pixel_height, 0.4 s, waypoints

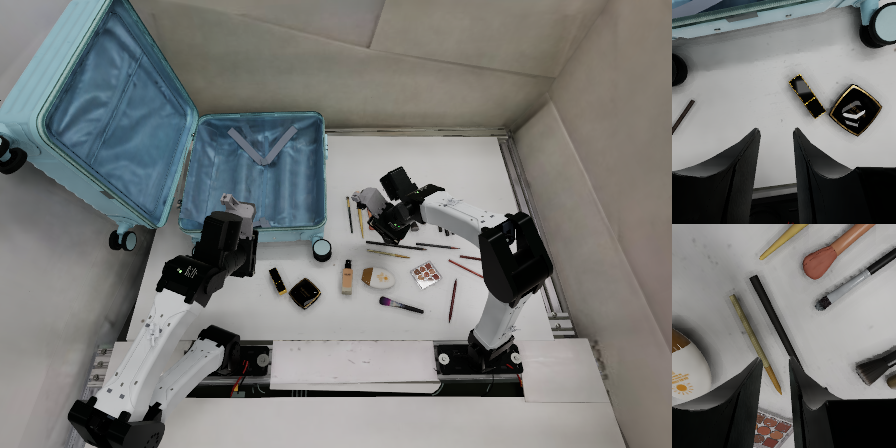R 142 904 488, -34 92 21, 52 0 86, 23. L -211 777 364, 11 75 65, 99 0 -17, 28. Camera 965, 0 86 51, 100 0 0

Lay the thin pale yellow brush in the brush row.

R390245057499460502501 L247259188500500500501
